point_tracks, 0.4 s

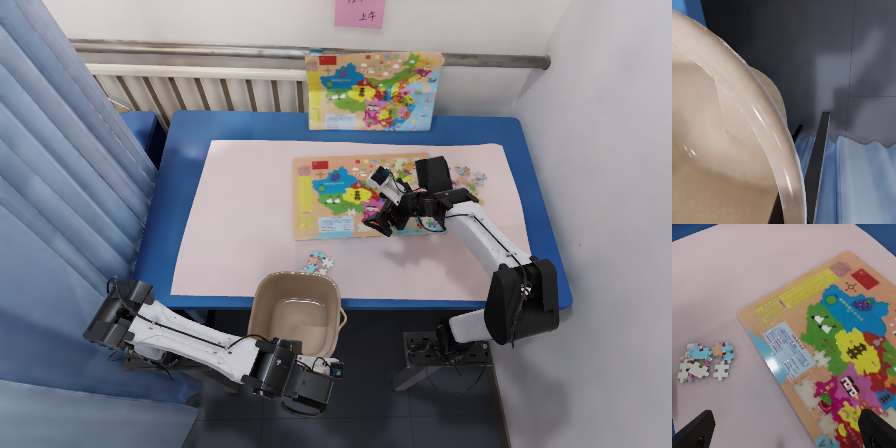R 100 -39 955, -69 4 72, 48 -73 50, 95. L -98 297 829, 4 18 98, -7 98 -18, 3. Camera 981, 2 -49 -87
0: (416.0, 204.6, 0.868)
1: (365.9, 225.0, 0.927)
2: (385.3, 192.8, 0.984)
10: (281.0, 370.9, 0.711)
11: (290.4, 365.6, 0.827)
12: (291.4, 354.7, 0.831)

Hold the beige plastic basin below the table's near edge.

0: (374.2, 198.2, 0.942)
1: (332.0, 229.0, 0.971)
2: (331.5, 189.4, 1.016)
10: (307.3, 415.2, 0.725)
11: (309.2, 401.0, 0.842)
12: (309.3, 391.5, 0.845)
